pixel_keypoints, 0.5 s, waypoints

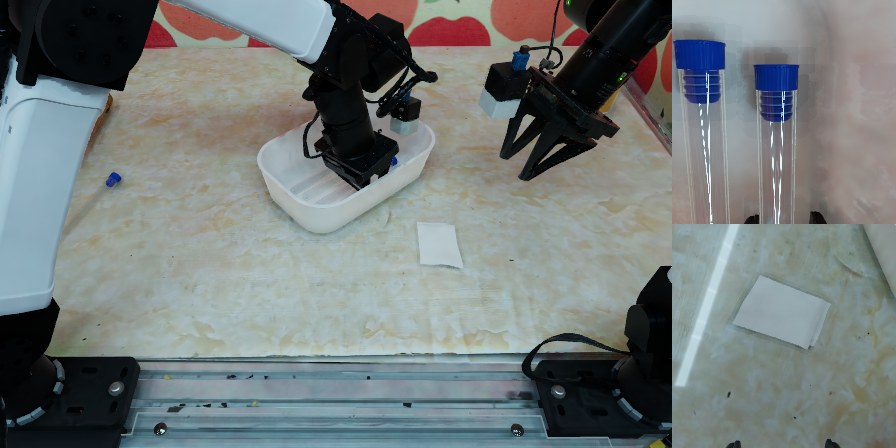R 217 -76 558, -45 70 55, -30 -70 65, 38. L 47 -51 678, 27 61 74, 65 45 -61, 23. Camera 483, 0 -68 -74

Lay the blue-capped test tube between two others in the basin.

R760269500698429497669380503 L512285418546407429521387434
